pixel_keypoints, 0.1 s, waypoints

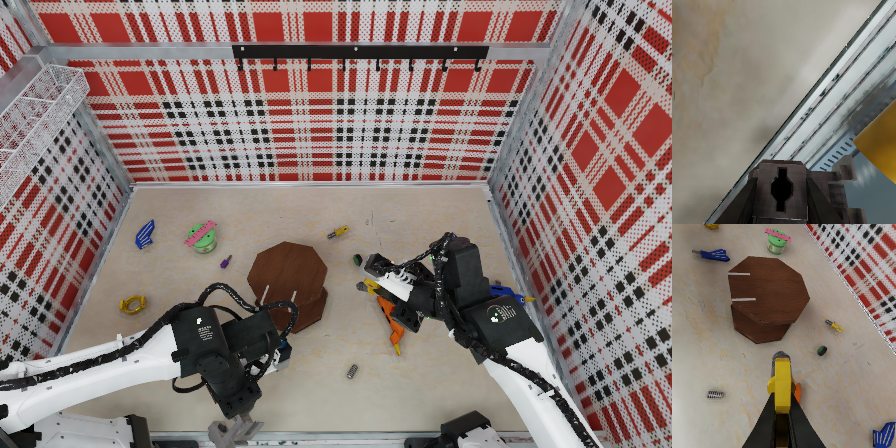R 81 120 704, -61 -1 79, 45 -82 34, 8. L -170 323 707, 8 71 70, 60 53 -60, 31. Camera 876, 1 -64 -77

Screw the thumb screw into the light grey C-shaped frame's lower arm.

R595636493535621484536605472 L378706491408766488401759459
